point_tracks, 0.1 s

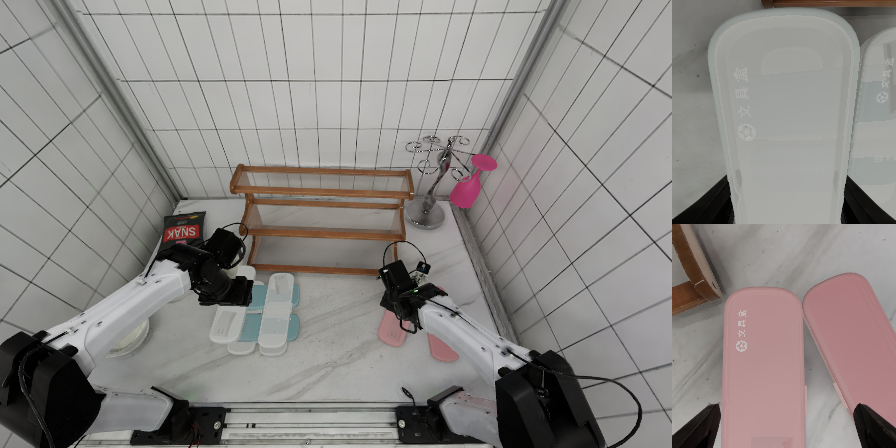R 207 226 765, 28 25 93, 88 33 -35, 92. L -268 200 724, 3 53 85, 100 1 -4, 72. Camera 791, 0 -65 -76
0: (408.5, 305.9, 0.654)
1: (391.0, 296.0, 0.785)
2: (429.7, 313.3, 0.746)
10: (217.0, 283.9, 0.622)
11: (252.1, 299.7, 0.722)
12: (217.9, 298.8, 0.726)

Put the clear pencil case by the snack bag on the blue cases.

0: (408.2, 305.0, 0.654)
1: (388.6, 294.5, 0.784)
2: (427.3, 312.0, 0.750)
10: (222.8, 287.3, 0.623)
11: (248.8, 301.8, 0.725)
12: (229.1, 301.8, 0.725)
